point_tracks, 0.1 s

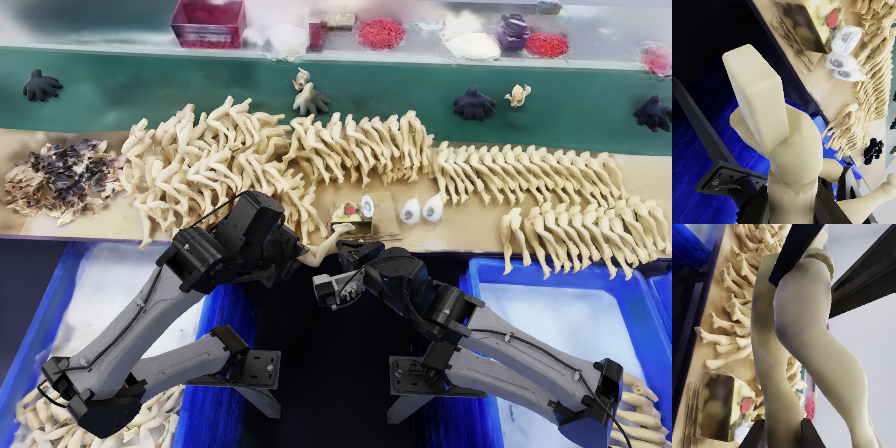R 12 50 798, -61 -42 67, -8 -80 -59, 20. L -68 57 774, 50 8 86, 47 -86 -20, 23. Camera 951, 1 -52 -85
0: (384.6, 281.1, 0.718)
1: (342.9, 257.1, 0.810)
2: (341.4, 241.4, 0.787)
10: (258.3, 253.2, 0.671)
11: (305.6, 244.6, 0.770)
12: (295.3, 263.7, 0.779)

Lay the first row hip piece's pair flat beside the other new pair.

0: (384.6, 281.1, 0.719)
1: (342.6, 253.2, 0.804)
2: (341.9, 245.4, 0.793)
10: (256.6, 251.5, 0.673)
11: (300.0, 247.4, 0.776)
12: (295.4, 256.4, 0.780)
